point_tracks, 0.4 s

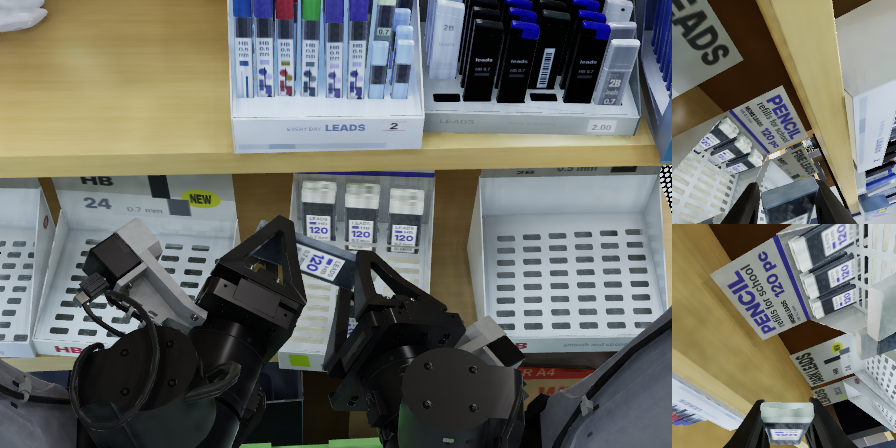R 20 44 701, -27 -70 66, -41 70 58, 32. L -51 17 686, 28 -75 60, 38 -48 -79, 40. Camera 717, 1 -67 -74
0: (411.8, 408.2, 0.622)
1: (376.2, 257.3, 0.686)
2: (348.1, 301.5, 0.716)
10: (213.1, 379.7, 0.614)
11: (283.1, 227.3, 0.663)
12: (258.0, 263.4, 0.710)

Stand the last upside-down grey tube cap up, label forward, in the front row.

0: (412.1, 408.7, 0.622)
1: (375.2, 259.6, 0.687)
2: (349.5, 300.3, 0.715)
10: (213.2, 380.5, 0.615)
11: (286.4, 223.5, 0.658)
12: (255.3, 268.1, 0.716)
